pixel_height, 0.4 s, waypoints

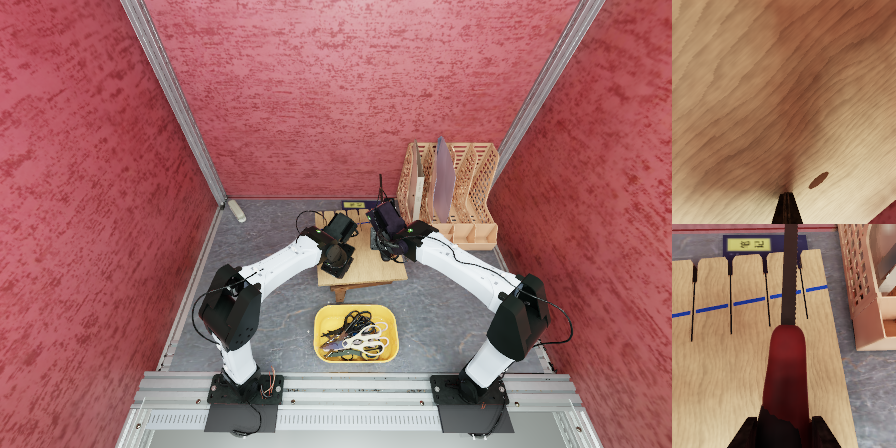R 151 679 506, 2 75 66, 100 -1 -1, 29. L 35 751 443, 32 91 27, 49 -40 77, 0. Camera 885, 0 77 63, 100 0 0

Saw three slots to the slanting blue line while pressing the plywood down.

R383236203499500501471 L346268123497499502500
